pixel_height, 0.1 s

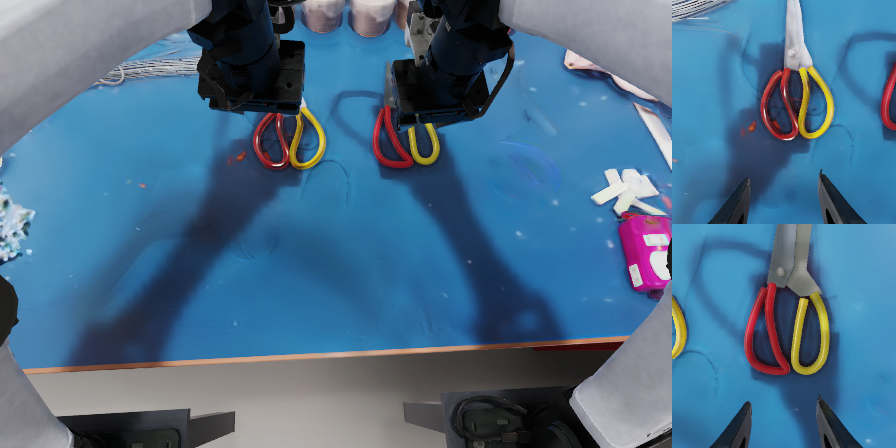R 122 456 329, -4 99 14, 99 2 15, 45. L -73 417 319, 1 97 24, 100 0 -5, 47. Camera 543, 3 93 38, 100 -3 0

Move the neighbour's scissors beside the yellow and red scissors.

R436122118510501500500 L264106126500500500501
